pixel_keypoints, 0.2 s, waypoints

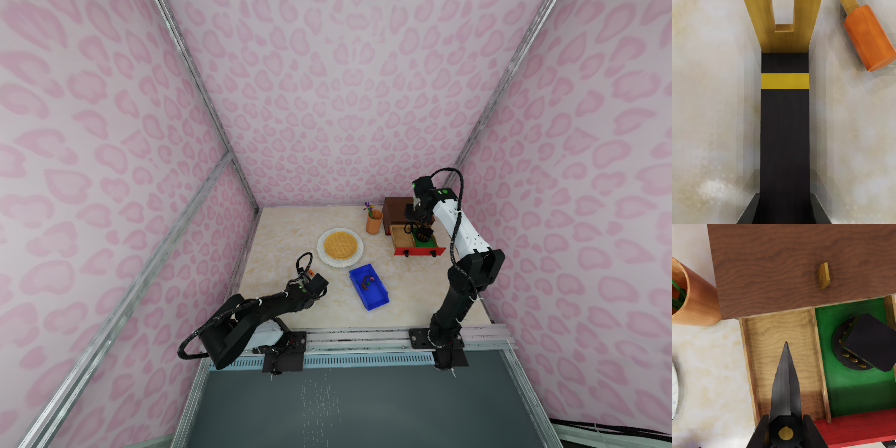R 340 -25 861, 7 25 97, 99 12 -10, 19. L -136 311 878, -15 20 97, 95 -24 20, 23. Camera 887, -1 -64 -77

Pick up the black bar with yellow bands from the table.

R581484554568492548574492552 L471608500474600498467603502
